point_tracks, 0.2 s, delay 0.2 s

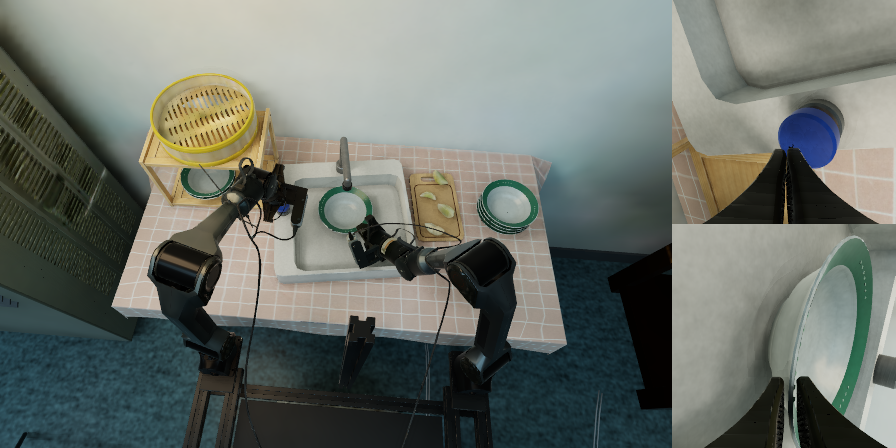R 72 15 1089, -48 -36 80, -31 -78 -54, 7. L -146 -69 1032, 8 6 99, -22 98 -4, 0. Camera 1024, 1 -46 -89
0: (387.3, 247.1, 0.993)
1: (363.3, 233.3, 1.096)
2: (360.6, 225.7, 1.081)
10: (269.1, 191.3, 0.912)
11: (279.8, 201.3, 1.031)
12: (281.5, 193.9, 1.032)

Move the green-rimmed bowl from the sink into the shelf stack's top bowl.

0: (396.8, 250.3, 0.920)
1: (367.9, 235.3, 1.019)
2: (366.5, 229.0, 1.009)
10: (278.8, 224.7, 0.859)
11: (297.7, 226.2, 0.977)
12: (304.1, 209.5, 0.965)
